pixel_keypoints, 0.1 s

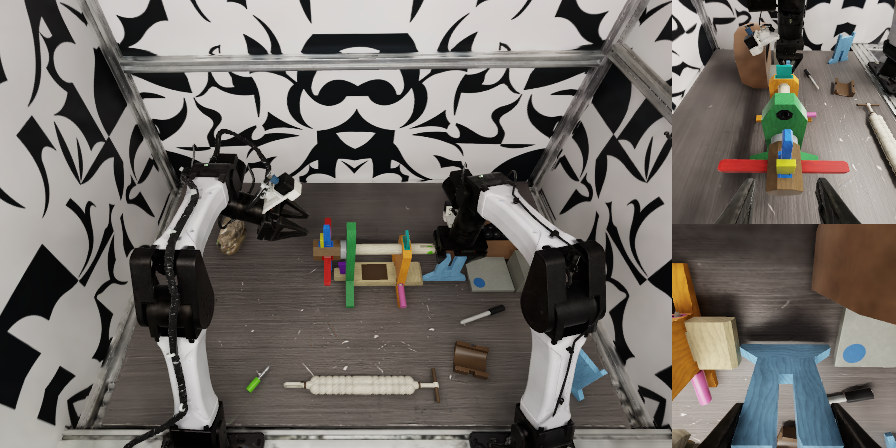R 281 83 924, 0 61 79, 100 -1 1, 59. L -74 -2 834, 91 26 33, 1 78 -63, 43. Camera 882, 0 -63 -78

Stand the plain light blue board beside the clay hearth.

R629502508603550506630549506 L413476499466518497467480502
